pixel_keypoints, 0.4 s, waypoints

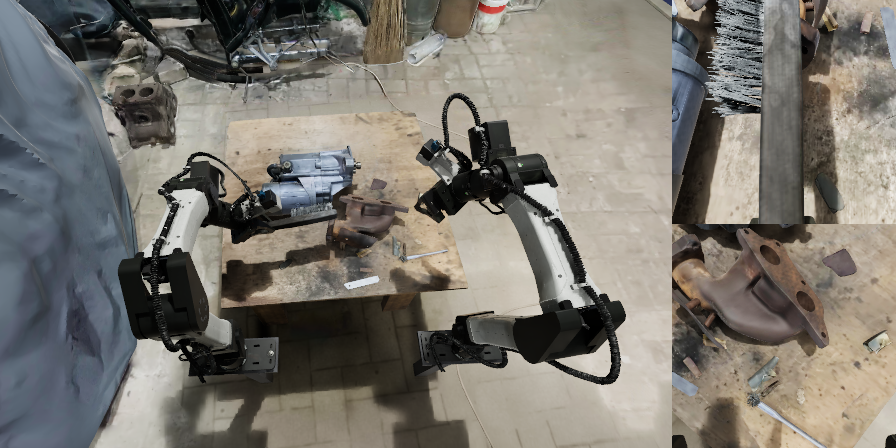R 215 -65 783, -39 8 92, 71 -61 35, 90. L -165 6 863, 68 22 70, 21 86 -47, 17. Camera 900, 1 -49 -87

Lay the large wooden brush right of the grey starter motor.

R607439536556485508571433517 L398487467442511473442500465
